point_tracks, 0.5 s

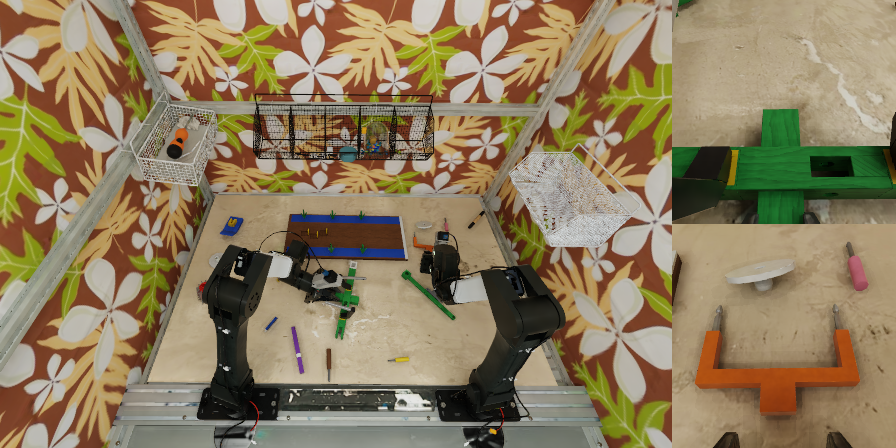R 334 103 999, 13 -34 93, 99 11 -10, 42. L 2 227 917, 85 45 26, -21 76 -61, 22. Camera 874, 1 -63 -78
0: (439.8, 270.8, 0.887)
1: (423.5, 252.9, 1.002)
2: (441.7, 255.0, 0.996)
10: (303.1, 280.5, 0.885)
11: (335.2, 301.7, 0.904)
12: (337.9, 289.6, 0.929)

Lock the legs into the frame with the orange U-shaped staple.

0: (438.7, 268.7, 0.903)
1: (422.2, 251.1, 1.017)
2: (440.1, 253.0, 1.012)
10: (302.7, 281.3, 0.887)
11: (335.0, 299.6, 0.914)
12: (336.3, 293.8, 0.926)
